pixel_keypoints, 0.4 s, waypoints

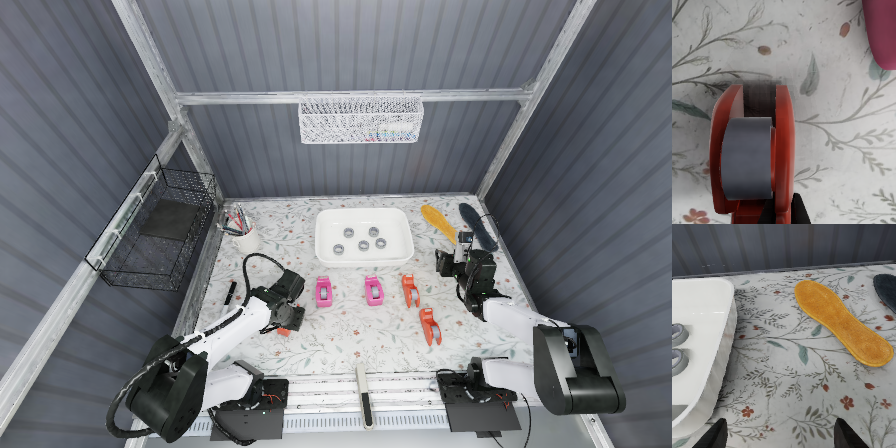R 360 94 894, -7 -43 90, 100 4 9, 60. L -140 297 850, 7 46 88, 96 20 -18, 10. Camera 886, -1 -63 -77

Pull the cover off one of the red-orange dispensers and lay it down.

R621570467586551473606546482 L444626473457637480451634478
